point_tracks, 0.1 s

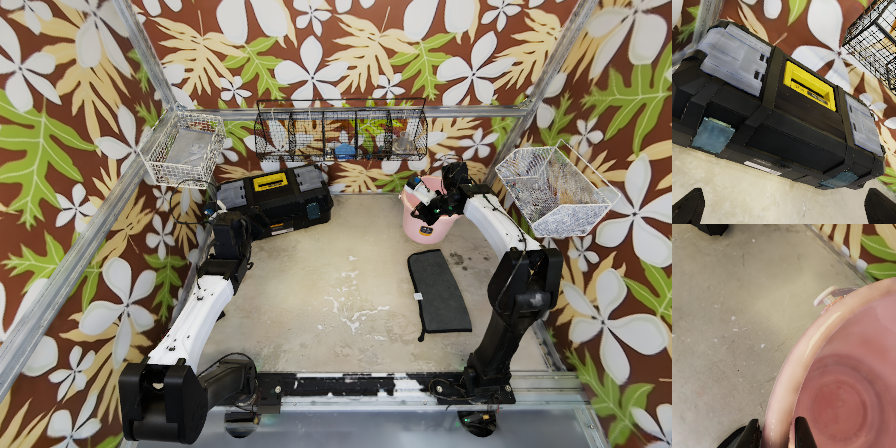R 262 -37 895, -37 15 92, 69 -62 38, 17. L -258 -10 796, -13 -47 87, 77 -61 -22, 93. Camera 874, -2 -62 -78
0: (443.2, 205.0, 0.785)
1: (413.0, 216.2, 0.888)
2: (419.6, 209.4, 0.902)
10: (239.6, 242.5, 0.691)
11: (260.7, 208.5, 0.783)
12: (233.7, 232.1, 0.808)

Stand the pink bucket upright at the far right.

0: (453.2, 195.9, 0.783)
1: (422.7, 205.3, 0.889)
2: (426.1, 201.5, 0.896)
